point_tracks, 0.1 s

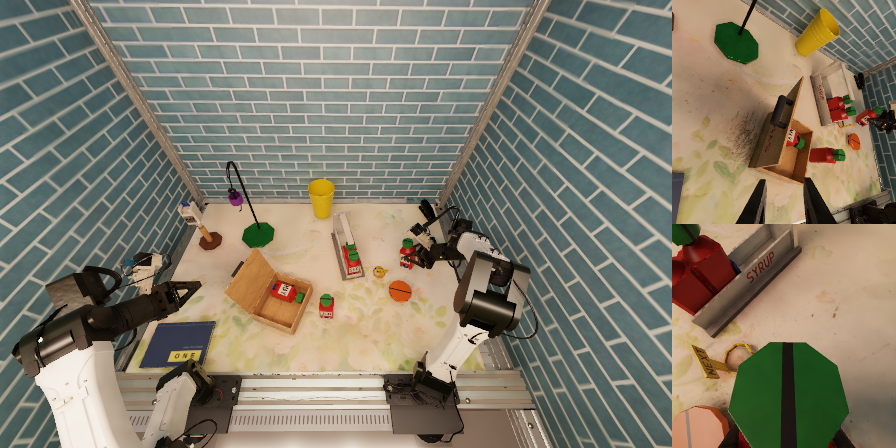R 266 109 835, -65 15 75, 60 -51 62, 46. L -349 155 560, 41 -17 90, 82 -37 -45, 26. Camera 801, 1 -64 -77
0: (442.0, 252.0, 0.746)
1: (405.5, 259.4, 0.815)
2: (412.8, 248.6, 0.856)
10: (133.5, 313.1, 0.452)
11: (197.9, 285.2, 0.549)
12: (187.6, 289.9, 0.570)

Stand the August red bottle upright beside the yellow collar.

0: (433.5, 248.6, 0.789)
1: (397.6, 249.8, 0.847)
2: (402.5, 239.6, 0.879)
10: (133.5, 313.1, 0.452)
11: (197.9, 285.2, 0.549)
12: (187.7, 289.8, 0.570)
